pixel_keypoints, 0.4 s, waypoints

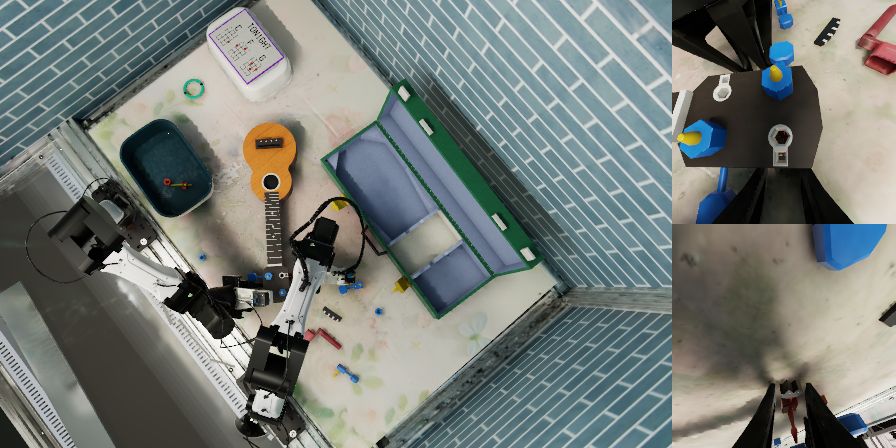R -80 135 1245, -19 28 94, -9 95 -30, 29. L -193 173 1240, 67 -2 75, 4 100 -1, 33. Camera 1269, 0 -13 -99

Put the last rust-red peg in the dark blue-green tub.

R475566500469573497469586504 L385612500425609500424596500
